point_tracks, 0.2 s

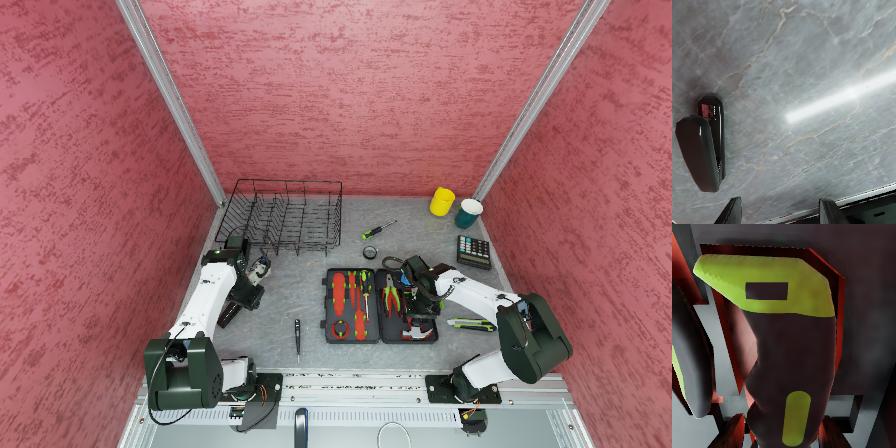R 259 297 878, 0 65 76, 100 3 -2, 43. L -259 235 812, -1 61 79, 90 34 -26, 43. Camera 898, 1 -62 -78
0: (424.6, 299.0, 0.787)
1: (405.7, 314.9, 0.879)
2: (425.2, 315.5, 0.877)
10: (239.1, 284.8, 0.717)
11: (258.8, 306.6, 0.804)
12: (241.6, 297.8, 0.820)

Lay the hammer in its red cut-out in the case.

0: (424.1, 299.2, 0.792)
1: (412.1, 315.6, 0.882)
2: (418.3, 315.8, 0.882)
10: (239.1, 284.8, 0.717)
11: (258.8, 306.6, 0.804)
12: (241.6, 297.9, 0.820)
